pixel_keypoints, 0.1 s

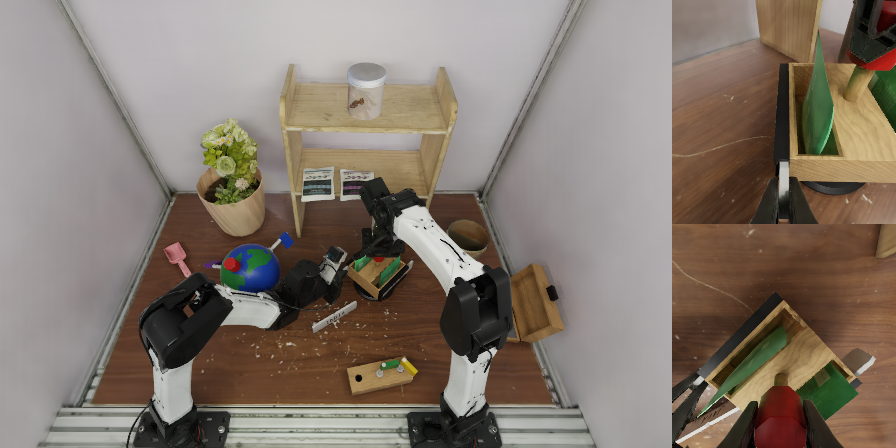R 114 77 884, 0 43 90, 100 -1 0, 30. L 18 136 932, 64 -24 73, 72 53 -45, 9. Camera 883, 0 -64 -77

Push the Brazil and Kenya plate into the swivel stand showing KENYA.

R549518507537546506549546505 L477598501512580498501566506
